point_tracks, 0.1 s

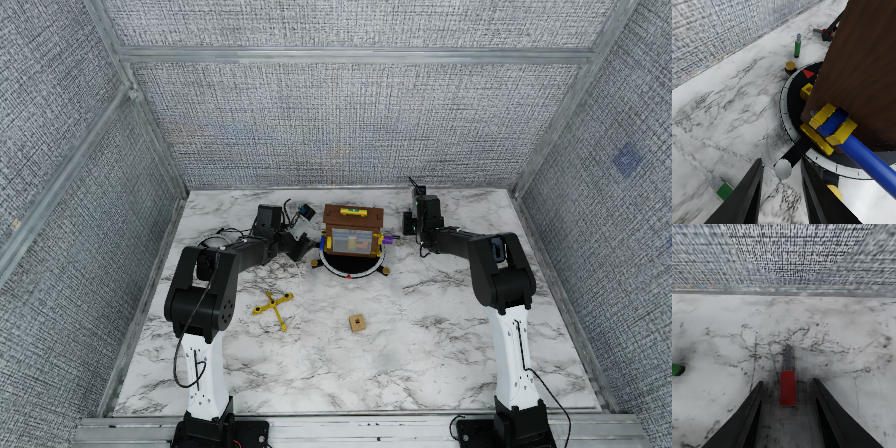R 248 -20 1135, -5 -25 97, 100 -4 4, 48. L -81 47 1027, 54 -2 84, 70 55 -45, 39. Camera 885, 0 -63 -78
0: (424.0, 227.3, 1.019)
1: (402.6, 218.2, 1.134)
2: (423.5, 217.3, 1.136)
10: (280.3, 242.9, 0.926)
11: (315.2, 246.3, 1.013)
12: (301.5, 234.5, 1.040)

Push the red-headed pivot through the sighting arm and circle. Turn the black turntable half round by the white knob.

0: (423.1, 227.2, 1.020)
1: (402.0, 218.5, 1.136)
2: (423.3, 217.4, 1.138)
10: (280.3, 242.9, 0.926)
11: (315.1, 246.3, 1.014)
12: (301.3, 234.4, 1.041)
